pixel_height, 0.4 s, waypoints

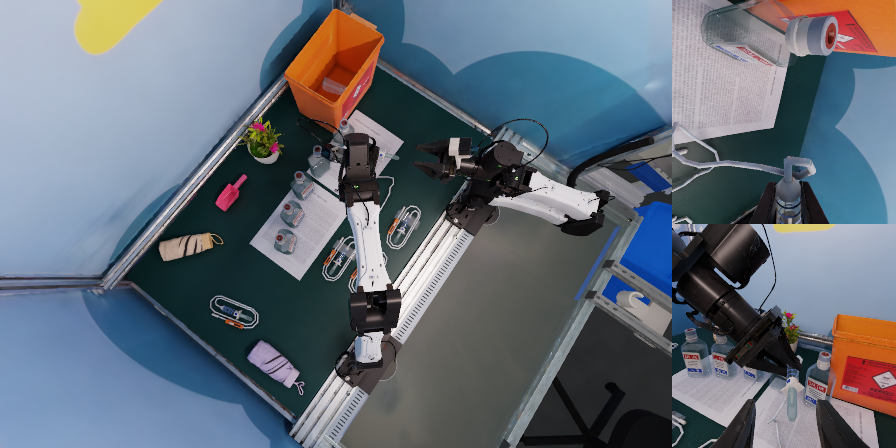R 218 695 307, -98 -3 20, 20 -3 98, 40. L 93 751 346, 26 66 71, 16 -75 64, 17. Camera 941, 0 98 18, 100 0 0

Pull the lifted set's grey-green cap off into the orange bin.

R407151236498506498499 L370144236511496500483
